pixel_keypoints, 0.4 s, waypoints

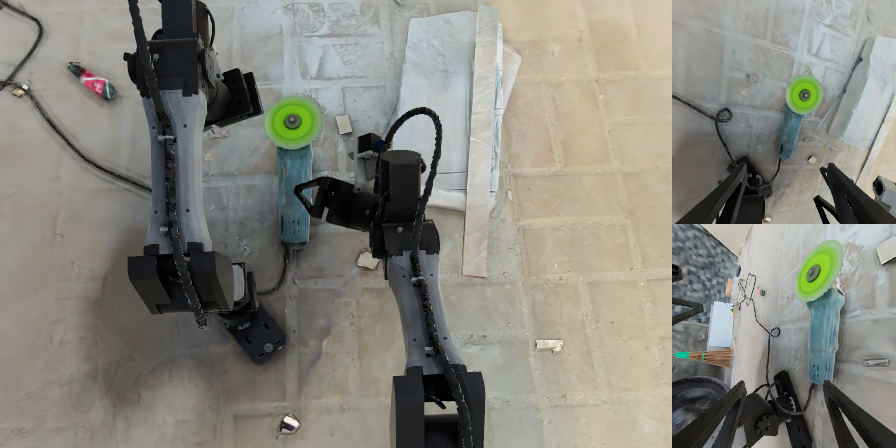R -29 -45 965, -71 -25 65, 64 15 76, 80. L -159 -167 916, 15 4 99, 95 -28 -13, 78. Camera 1064, 0 -35 -94

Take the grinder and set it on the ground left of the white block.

R540488524465455527507477526 L368308500427321499366352501
